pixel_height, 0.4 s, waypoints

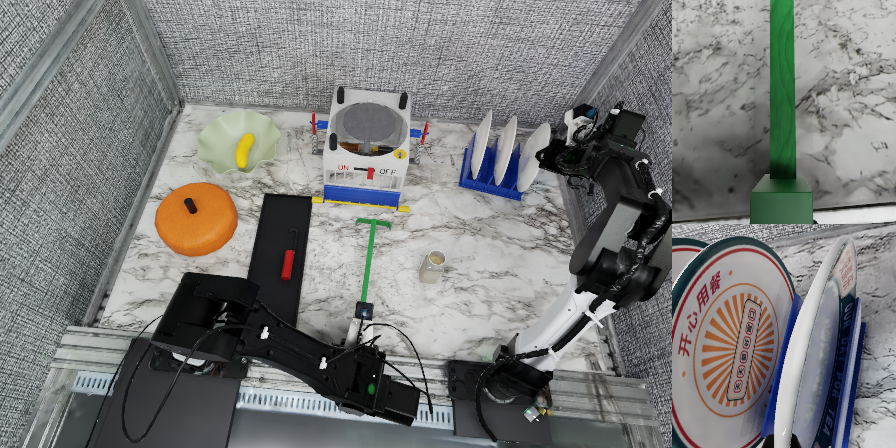R 491 703 613, -19 67 72, 94 33 -6, 5. L 54 812 198, 10 81 58, 99 -1 -16, 20. Camera 871, 1 86 51, 100 -1 0

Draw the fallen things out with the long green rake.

R542153167505499498495 L357347058500500500480
